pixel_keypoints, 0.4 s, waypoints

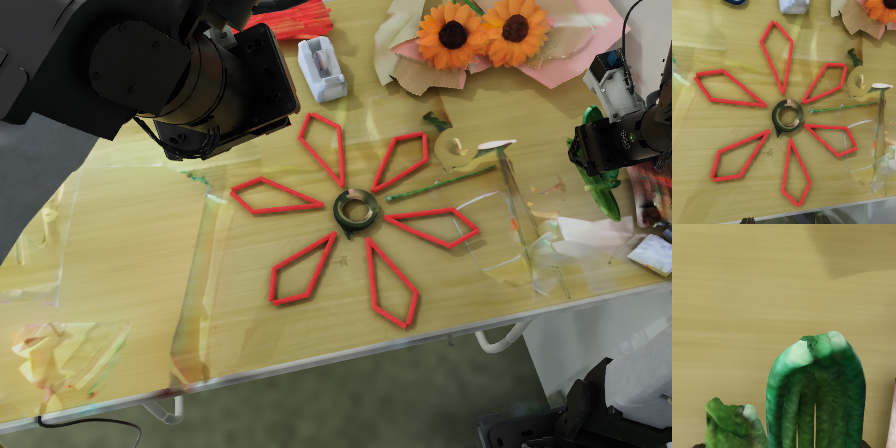R 366 -106 791, -10 4 99, 96 -26 10, 61. L -68 -96 476, 17 -5 98, 92 -34 -18, 27. Camera 703, 3 -46 -89

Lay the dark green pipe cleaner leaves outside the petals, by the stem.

R730276533673308535725320522 L362293501447316500394350501
